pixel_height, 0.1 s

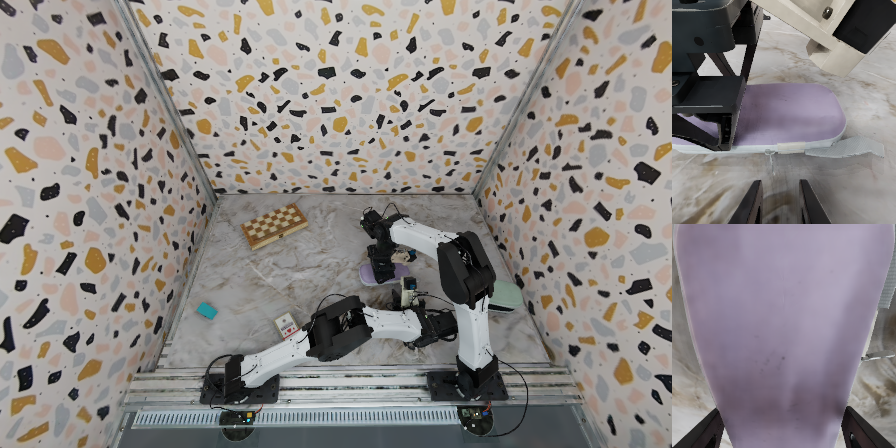R 154 831 490, -3 100 -1, 15 -1 -99, 78. L 216 833 414, -13 38 92, 99 -1 14, 25. Camera 870, 1 77 64, 100 -1 0

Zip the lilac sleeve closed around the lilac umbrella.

R379272035500500498459 L398292037501499502501
